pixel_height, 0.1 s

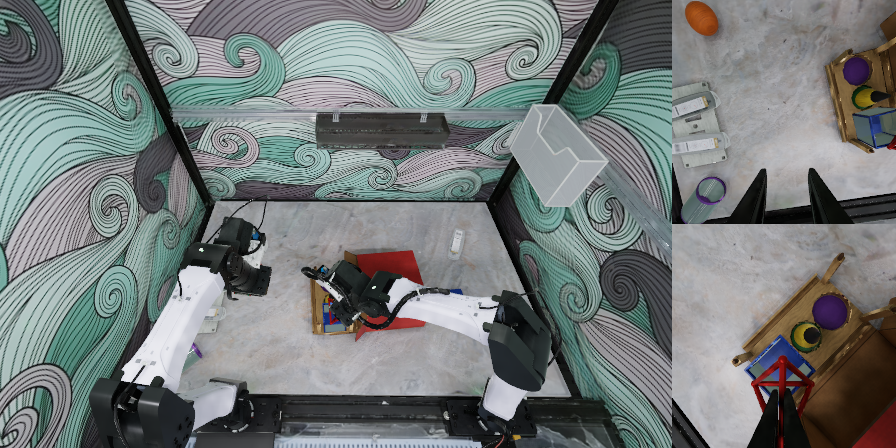R 8 762 359, -36 88 30, 64 0 77, 5. L -198 683 382, 5 94 34, 99 0 -15, 34. Camera 884, 0 76 65, 100 0 0

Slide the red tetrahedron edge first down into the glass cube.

R336303126504500505495 L258284201500500500501
